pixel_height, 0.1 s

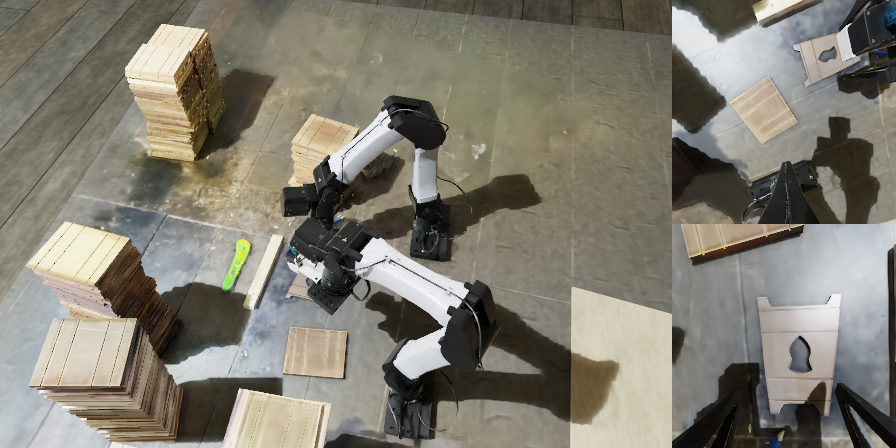R -44 1155 779, -6 91 -40, -96 6 28, 94. L -16 1001 582, -14 98 14, 61 -3 79, 0. Camera 1193, 0 79 62, 100 0 0

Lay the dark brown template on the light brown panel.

R313263058491502510501 L332305188496497499500
